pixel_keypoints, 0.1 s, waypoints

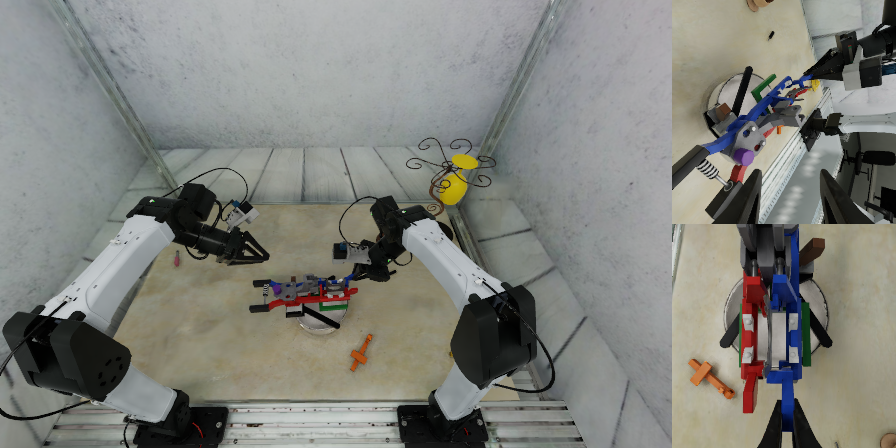R 53 137 696, -52 60 61, -7 -74 66, 8. L -177 79 626, 82 37 43, 54 -29 -79, 38. Camera 792, 0 -66 -75

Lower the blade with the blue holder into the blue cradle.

R547545515521585518519575510 L375523501431545496422553505
